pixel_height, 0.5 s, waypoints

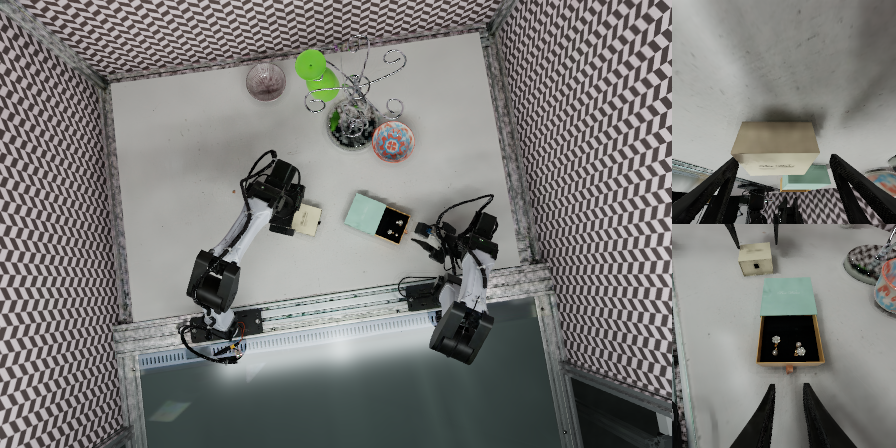R 223 1439 120, -71 64 30, 40 2 92, 28. L -112 1448 183, 30 95 -8, 23 0 97, 94. Camera 1495, 0 99 10, 100 0 0

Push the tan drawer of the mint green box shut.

R418235056500500500501 L311211081513518495495
